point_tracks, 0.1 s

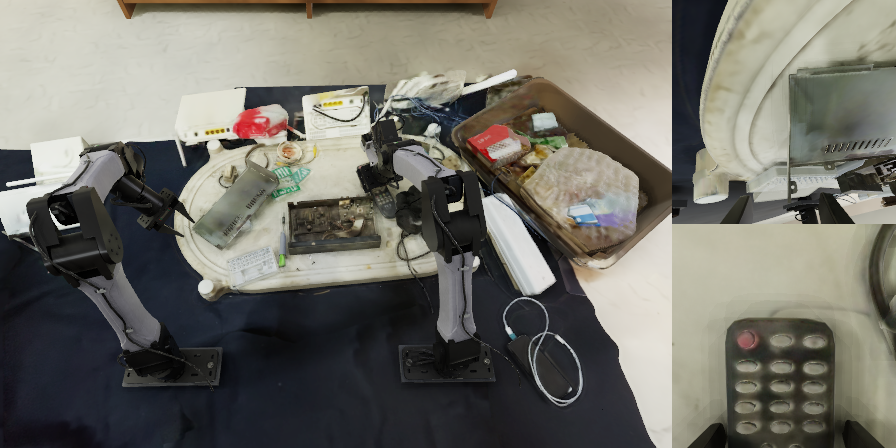R 109 -126 1082, -15 12 98, 92 -34 19, 69. L -378 6 942, 50 52 69, 55 -81 21, 39. Camera 916, 1 -46 -89
0: (385.9, 169.0, 0.964)
1: (360.0, 185.3, 1.074)
2: (388.1, 175.3, 1.090)
10: (143.5, 199.0, 0.859)
11: (191.9, 216.8, 0.948)
12: (176.7, 236.1, 0.935)

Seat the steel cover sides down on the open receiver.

0: (385.9, 169.1, 0.965)
1: (359.9, 185.3, 1.074)
2: (388.2, 175.4, 1.091)
10: (143.5, 199.1, 0.858)
11: (192.0, 216.8, 0.948)
12: (176.7, 236.2, 0.935)
